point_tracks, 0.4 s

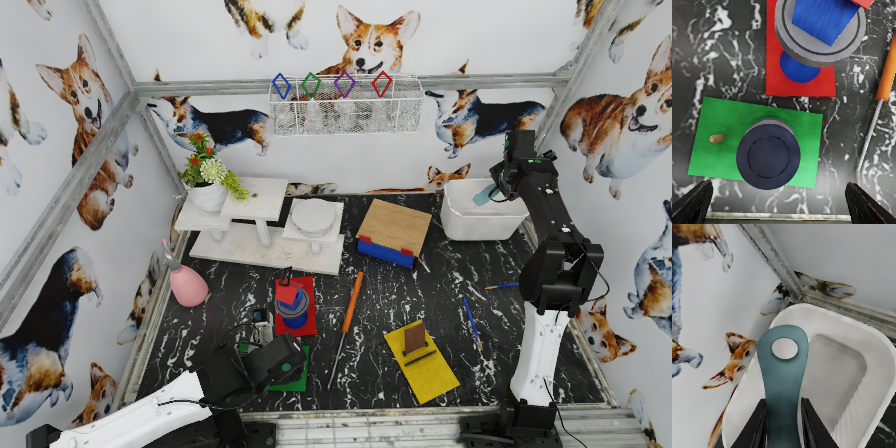R 482 -118 968, 35 -2 94, 49 85 -17, 24. L -139 294 753, 4 15 99, 99 -12 -2, 91. Camera 884, -1 -65 -76
0: (512.6, 177.3, 0.855)
1: (502.5, 175.4, 0.971)
2: (511.6, 188.6, 0.964)
10: (258.3, 374.0, 0.634)
11: (297.8, 355.6, 0.751)
12: (247.5, 361.2, 0.754)

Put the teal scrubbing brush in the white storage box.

0: (492.1, 177.7, 0.923)
1: (494.7, 177.4, 1.029)
2: (497.3, 183.6, 1.026)
10: (260.6, 382.4, 0.645)
11: (296.2, 365.0, 0.766)
12: (245.9, 370.2, 0.761)
